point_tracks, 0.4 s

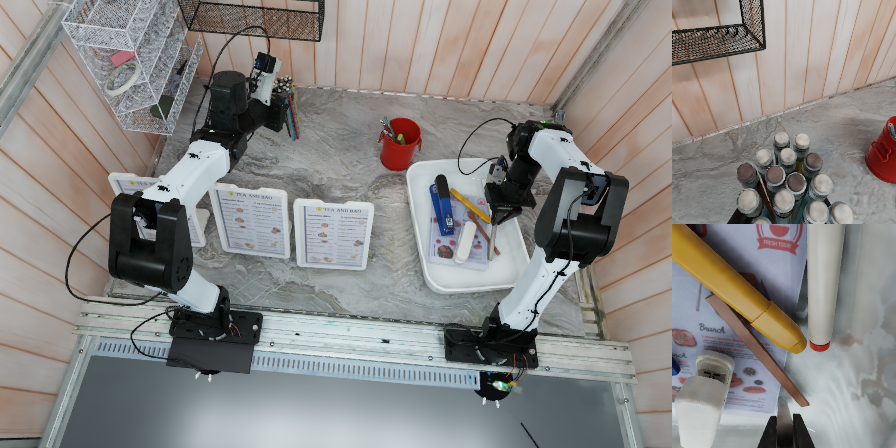R 388 -11 969, -7 66 75, 100 7 4, 10. L -116 -284 887, 47 -57 67, 87 45 -23, 31. Camera 921, 2 -46 -89
0: (517.0, 183.0, 0.879)
1: (490.5, 219.2, 0.968)
2: (502.6, 220.0, 0.970)
10: (250.2, 117.1, 0.807)
11: (293.2, 100.1, 0.881)
12: (274.0, 91.4, 0.893)

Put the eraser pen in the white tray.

0: (514.6, 184.5, 0.889)
1: (488.6, 221.1, 0.975)
2: (498.9, 221.9, 0.977)
10: (250.2, 117.0, 0.807)
11: (287.3, 97.5, 0.885)
12: (279.8, 94.1, 0.890)
